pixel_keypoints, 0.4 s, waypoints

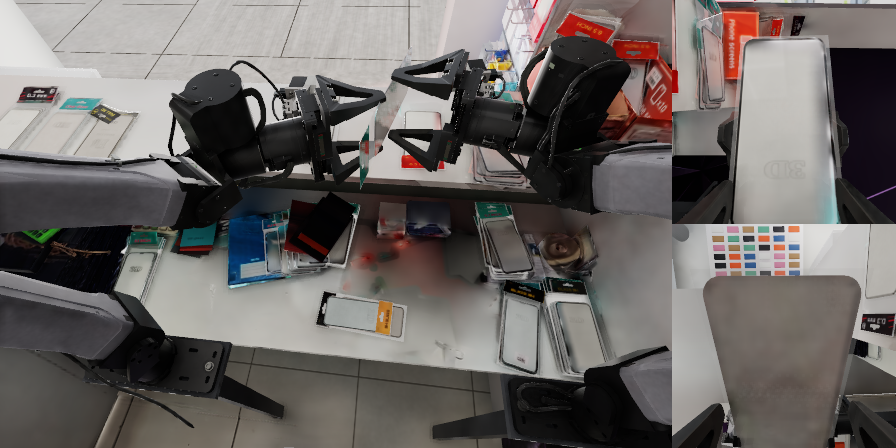R 85 -154 452, -92 -28 28, 8 56 83, 91. L 47 -127 436, 96 -25 9, -6 -56 -83, 74. Camera 804, -5 -54 -84

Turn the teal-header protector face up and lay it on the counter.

R671395492573324487572414506 L423362525516306584504378568
